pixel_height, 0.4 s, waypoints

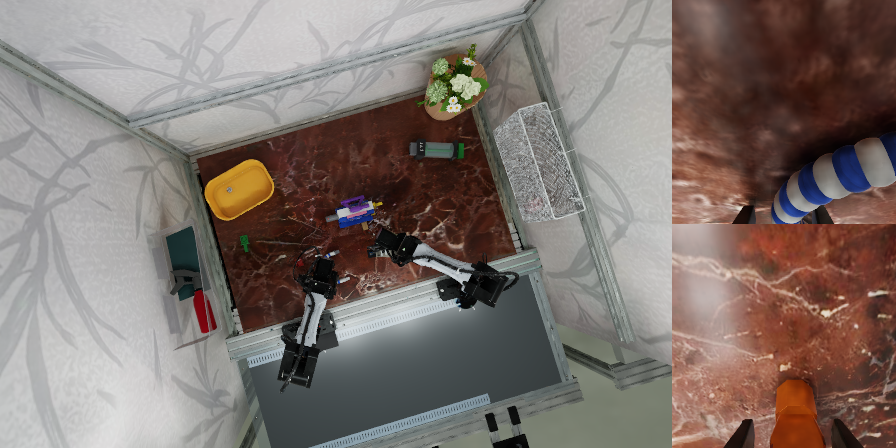R 223 1340 -22, -1 100 0, -19 0 98, 42. L -14 1362 -154, 27 96 -2, 16 -2 99, 29. Camera 1378, 0 100 5, 100 0 0

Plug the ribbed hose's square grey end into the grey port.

R396247065500500501501 L330282057504505500508
